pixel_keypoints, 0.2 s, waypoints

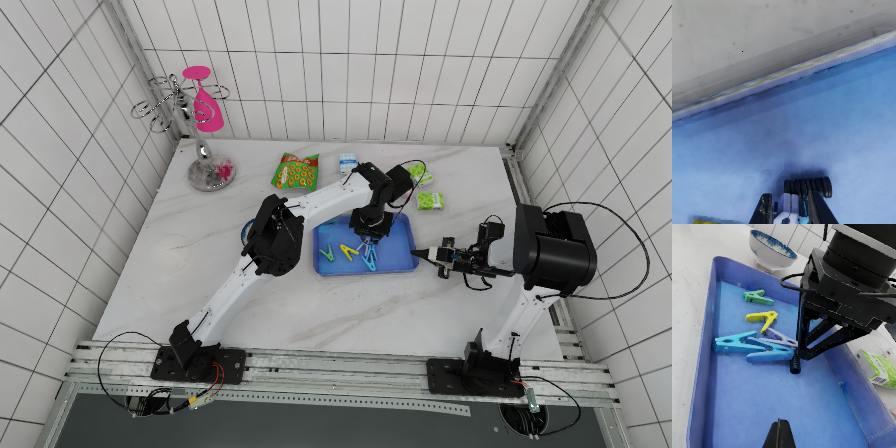R 204 75 899, -93 -14 33, 19 -97 12, 0. L 92 32 953, 4 49 87, 96 21 -17, 21. Camera 833, -1 -57 -82

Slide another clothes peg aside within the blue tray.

R627558504578552510579542510 L536482499540518500528515499
